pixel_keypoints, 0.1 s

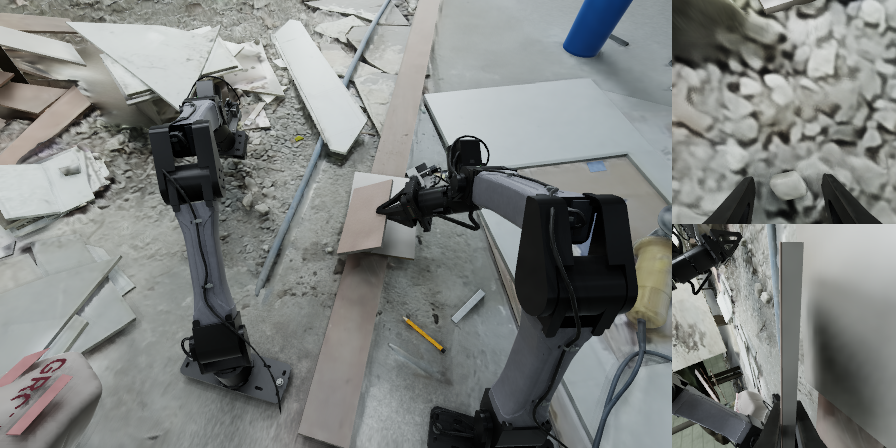R 100 -27 765, -83 14 54, 49 65 59, 9. L -280 -193 1014, 5 19 98, 99 8 -6, 50. Camera 709, -1 -59 -80

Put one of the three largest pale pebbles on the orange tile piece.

R589475481533483497538492490 L387380514416408511388407512
